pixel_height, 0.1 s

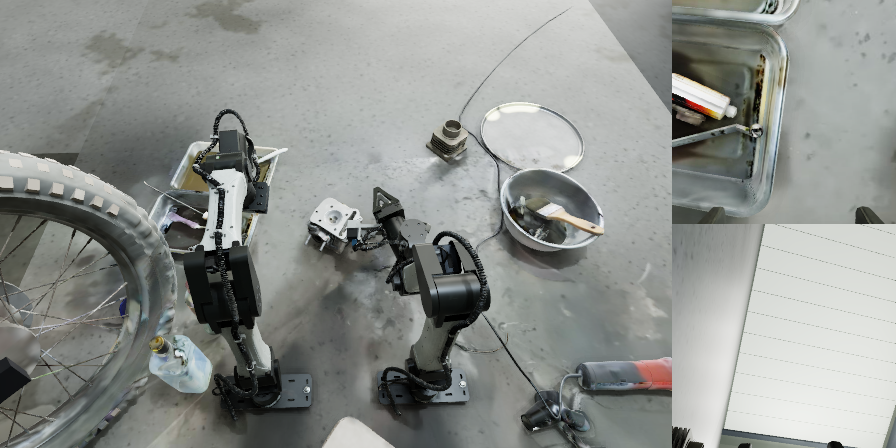R 102 790 614, -33 -4 94, -22 -97 -12, 33. L -215 785 579, -4 94 34, 100 6 -3, 59. Camera 968, 0 83 56, 100 1 0

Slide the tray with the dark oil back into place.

R379195178500500500501 L254205186501503497501
